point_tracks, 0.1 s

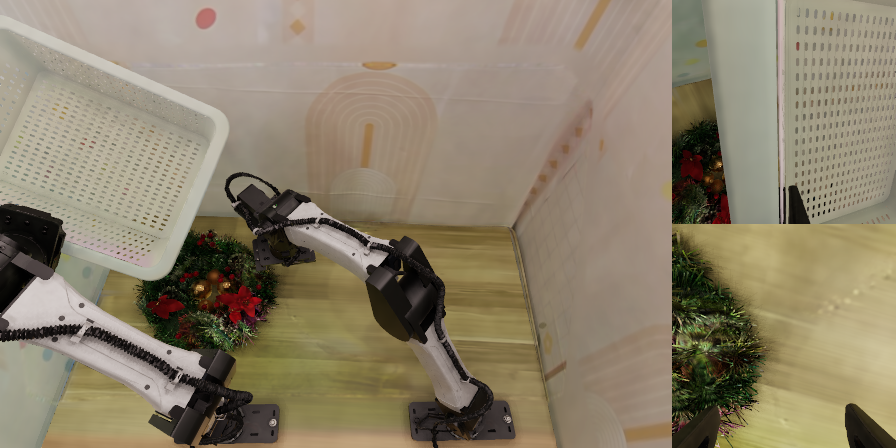R -114 80 913, -9 38 92, 97 -15 16, 77. L -396 3 568, -22 -36 91, 41 -88 -25, 2. Camera 909, -1 -55 -83
0: (283.3, 241.3, 0.802)
1: (262.9, 263.5, 0.905)
2: (306.1, 256.2, 0.920)
10: (6.2, 265.3, 0.459)
11: (52.5, 218.9, 0.565)
12: (48.8, 233.1, 0.571)

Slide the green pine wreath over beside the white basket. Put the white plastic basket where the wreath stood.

0: (285.8, 236.4, 0.790)
1: (261.0, 258.4, 0.889)
2: (304.8, 251.4, 0.911)
10: (6.1, 265.2, 0.459)
11: (52.4, 219.7, 0.565)
12: (49.0, 232.4, 0.570)
